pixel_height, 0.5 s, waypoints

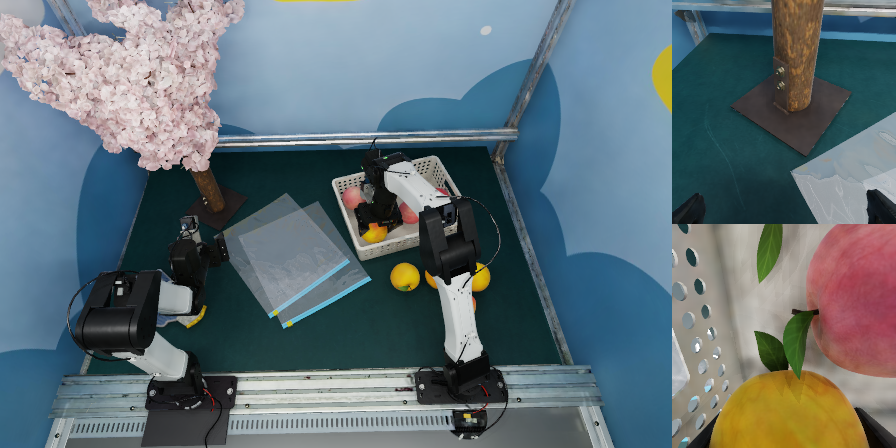R 89 899 591, -14 99 -5, 96 15 25, 71. L -371 890 562, -14 38 91, 99 1 15, 91. Camera 966, -1 83 56, 100 2 0

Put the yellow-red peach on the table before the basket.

R386218176518492497495 L203239076
